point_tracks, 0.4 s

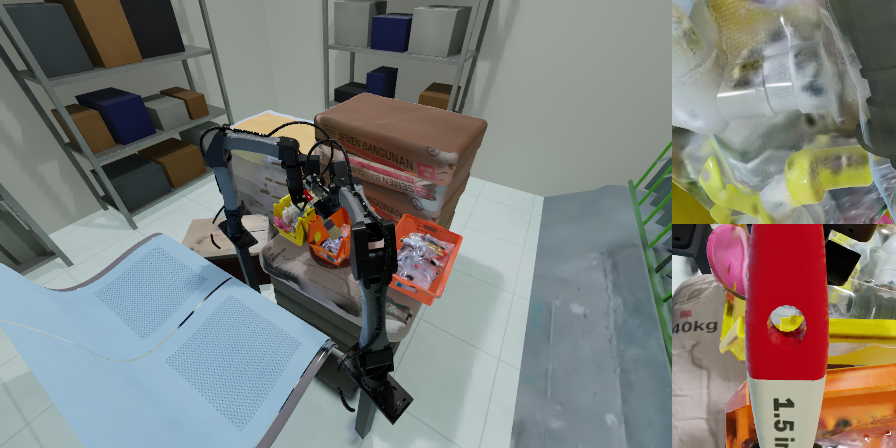R -58 -46 1010, -46 24 86, 67 -54 51, 20. L -150 -91 1162, 3 65 76, 30 72 -62, 87. Camera 841, 0 -75 -66
0: (335.2, 200.5, 0.907)
1: (315.7, 213.9, 1.000)
2: (323.5, 208.1, 1.020)
10: (295.1, 178.8, 1.071)
11: (302.2, 210.6, 1.129)
12: (296.3, 192.9, 1.196)

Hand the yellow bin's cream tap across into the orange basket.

0: (335.3, 200.6, 0.907)
1: (317.7, 212.4, 1.005)
2: (321.7, 209.5, 1.015)
10: (295.8, 181.7, 1.083)
11: (302.8, 213.0, 1.141)
12: (297.0, 195.3, 1.208)
